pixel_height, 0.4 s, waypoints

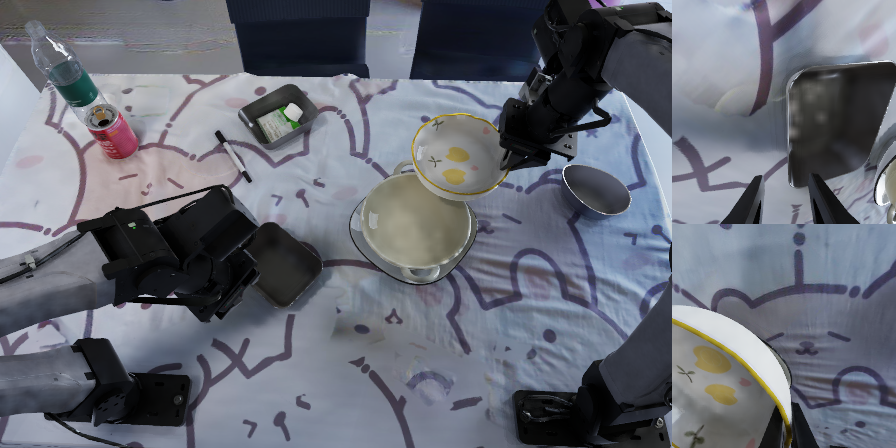R 244 590 407, -21 98 3, 95 21 -24, 6. L -151 654 239, 22 96 19, 65 -29 70, 34. Camera 737, -2 89 46, 100 2 0

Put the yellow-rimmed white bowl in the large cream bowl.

R471200144507504506494 L241285076502497505499
